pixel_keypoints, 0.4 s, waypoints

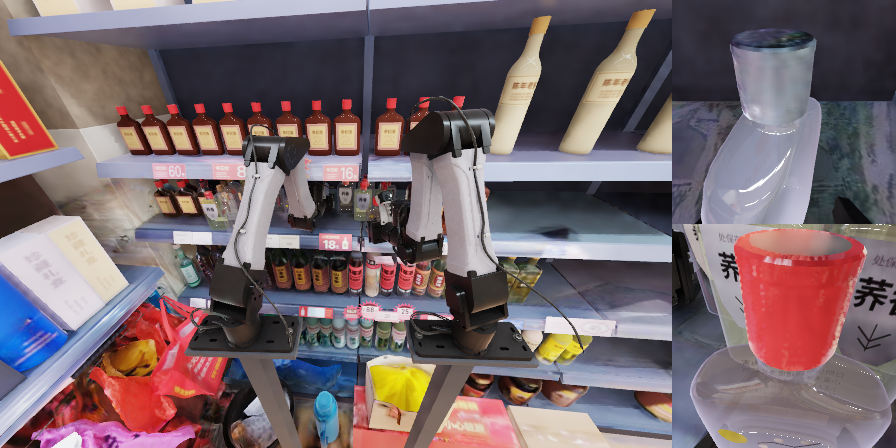R 130 -1 742, -26 -24 94, 96 -18 22, 60. L -51 -102 890, 12 -39 92, 99 4 -11, 57. Camera 420, -3 -85 -53

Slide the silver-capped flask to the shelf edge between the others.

R558515500529503502550496499 L481476501496462502478462500
